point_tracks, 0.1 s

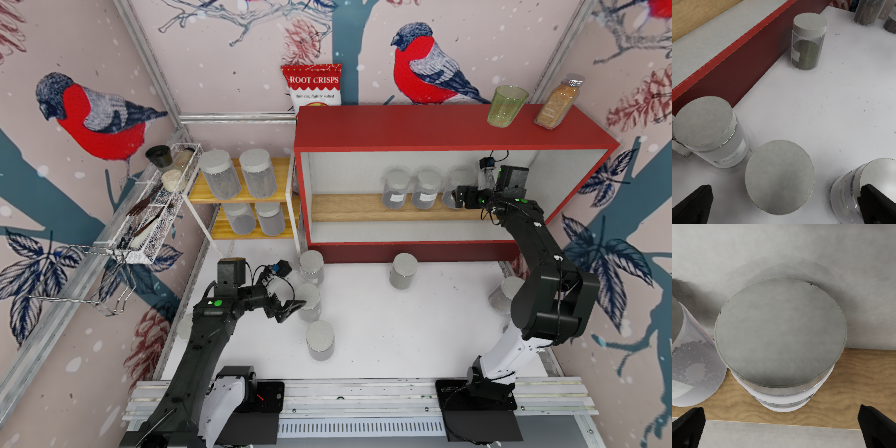R 425 -102 881, -8 -29 95, 100 -5 7, 91. L -115 179 752, 74 0 67, 51 65 -56, 92. Camera 883, 0 -65 -76
0: (491.7, 200.2, 0.767)
1: (451.8, 193.1, 0.878)
2: (485.2, 191.5, 0.885)
10: (252.5, 297.4, 0.672)
11: (303.1, 306.1, 0.721)
12: (285.6, 274.1, 0.784)

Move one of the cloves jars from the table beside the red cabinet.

0: (501.7, 208.2, 0.728)
1: (460.3, 199.4, 0.842)
2: (496.5, 199.3, 0.844)
10: (252.5, 297.3, 0.672)
11: (303.1, 306.1, 0.720)
12: (285.6, 274.0, 0.784)
